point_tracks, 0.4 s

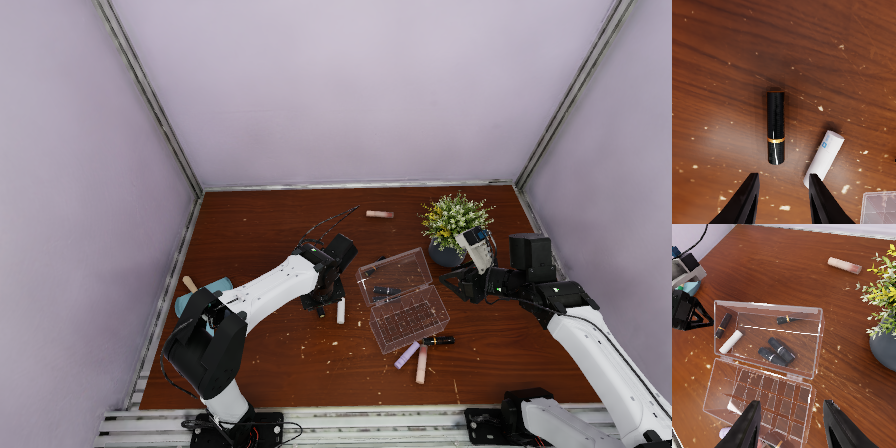R 260 115 770, -60 -2 80, 76 -31 57, 44. L -37 191 866, -2 44 90, 95 -27 16, 37. Camera 868, -2 -63 -78
0: (502.5, 282.8, 0.674)
1: (441.8, 280.0, 0.752)
2: (457.9, 268.8, 0.788)
10: (320.7, 285.6, 0.758)
11: (332.1, 295.3, 0.870)
12: (310.9, 302.0, 0.861)

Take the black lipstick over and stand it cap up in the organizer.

0: (502.5, 282.8, 0.674)
1: (441.9, 279.9, 0.752)
2: (457.8, 268.9, 0.788)
10: (320.3, 287.6, 0.768)
11: (331.8, 299.0, 0.878)
12: (310.3, 305.8, 0.868)
